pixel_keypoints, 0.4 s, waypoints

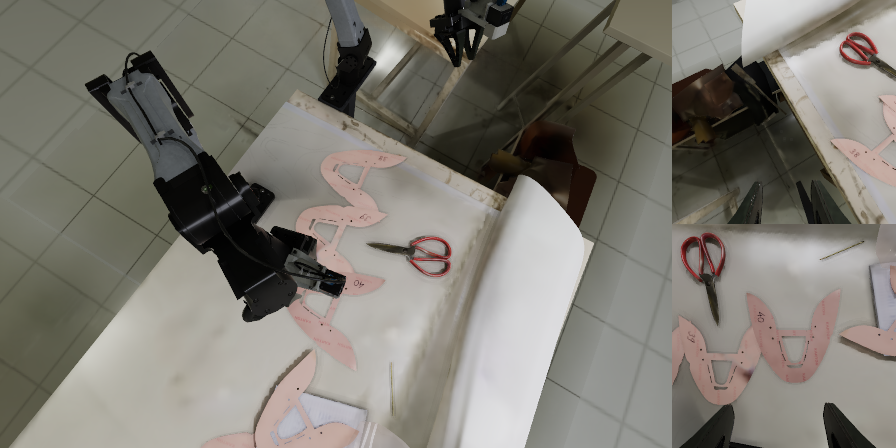R -56 89 554, 39 40 83, -37 89 -25, 64. L 268 -349 679, 30 76 57, -87 47 -17, 35. Camera 787, 0 -31 -95

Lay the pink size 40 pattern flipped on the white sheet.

R425542490476542493455616486 L622153501615261499638244501
